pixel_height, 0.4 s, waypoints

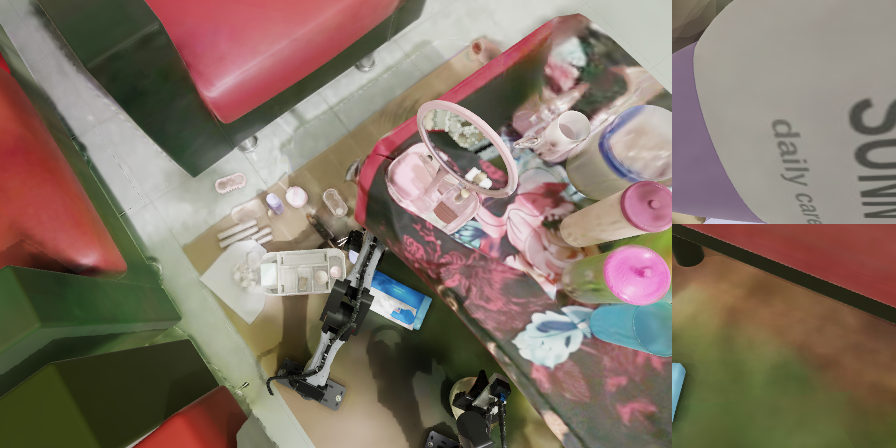R 353 996 -148, 35 53 77, 91 -1 -41, 0. L 72 1197 175, -22 96 -16, 89 14 -43, 77. Camera 1222, 0 97 22, 100 0 0

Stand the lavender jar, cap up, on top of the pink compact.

R482375226500500500501 L359255025500500500441
